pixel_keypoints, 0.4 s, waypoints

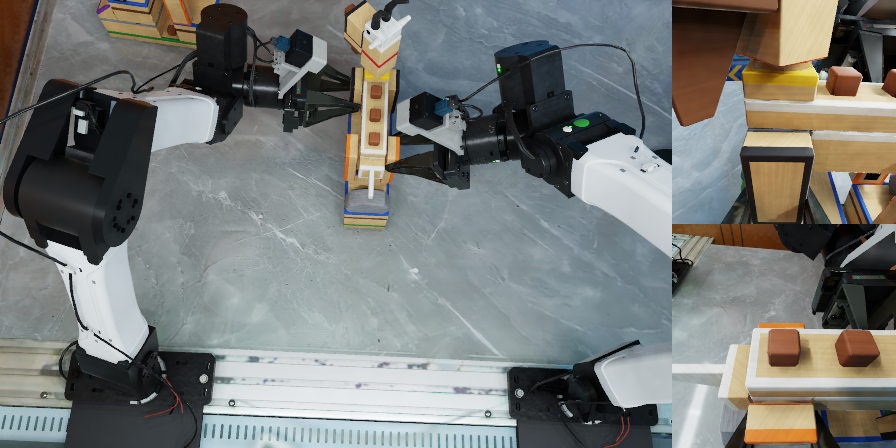R 78 -91 703, -88 6 47, 6 -97 23, 32. L 19 -178 754, 99 8 10, -4 96 -29, 31. Camera 792, 1 -32 -95

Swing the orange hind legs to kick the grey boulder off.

R650384525559417526559396517 L428312525513333531513315520
